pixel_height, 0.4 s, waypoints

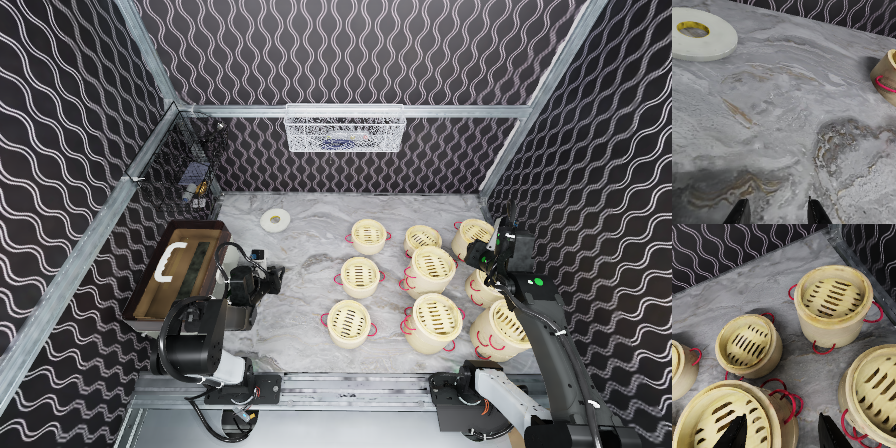R 393 649 418, 13 63 76, 92 22 -33, 43. L -193 832 456, 37 44 82, 92 -31 -24, 34. Camera 895, 0 79 62, 100 0 0

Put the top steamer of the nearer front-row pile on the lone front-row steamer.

R473286227473454484497 L288284067468530462499
